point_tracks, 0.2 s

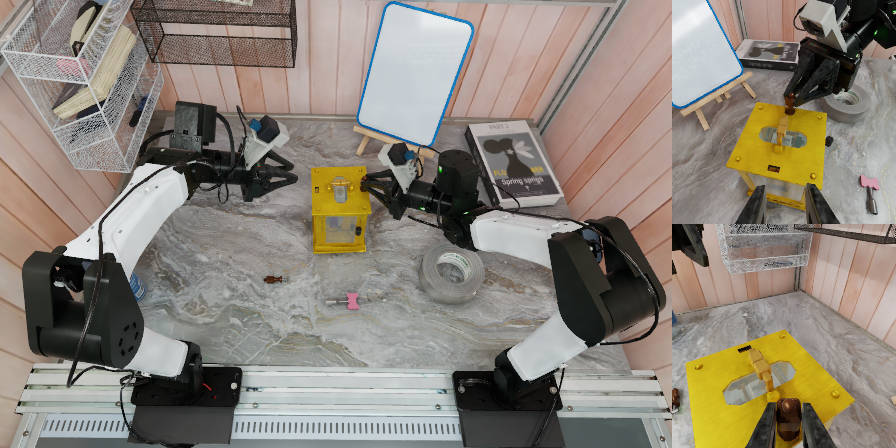R 66 -86 820, -86 -28 42, 47 -75 46, 14. L -86 -96 750, 87 0 50, 29 82 -50, 25. Camera 839, 2 -54 -84
0: (424.7, 196.6, 0.769)
1: (364.8, 187.6, 0.812)
2: (372.1, 175.8, 0.828)
10: (225.1, 167.7, 0.689)
11: (292.6, 181.8, 0.738)
12: (287.0, 163.5, 0.761)

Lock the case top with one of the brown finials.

0: (429.5, 187.8, 0.783)
1: (368.4, 190.3, 0.814)
2: (370.1, 182.6, 0.825)
10: (225.1, 167.6, 0.689)
11: (292.6, 181.8, 0.738)
12: (287.0, 163.5, 0.761)
